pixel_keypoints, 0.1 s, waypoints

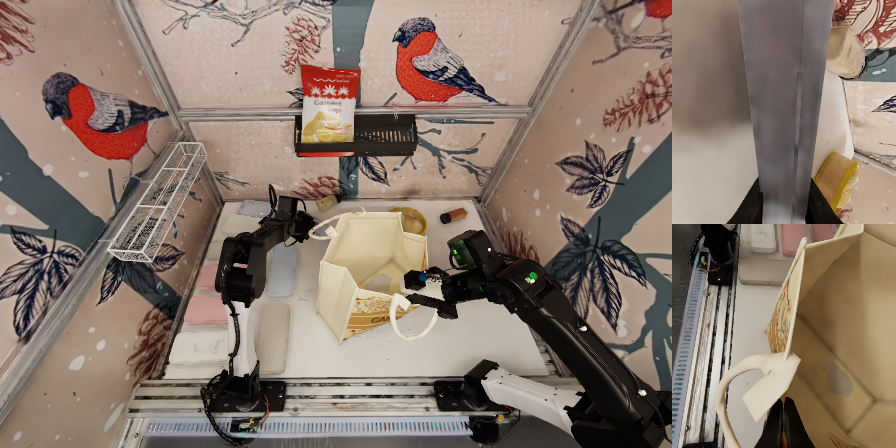R 173 177 642, -68 39 62, 3 -83 55, 4. L -84 11 1059, 48 2 88, 43 -88 -21, 27. Camera 887, -1 -64 -77

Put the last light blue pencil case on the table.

R624594500575619504574609498 L459502501480494500477506500
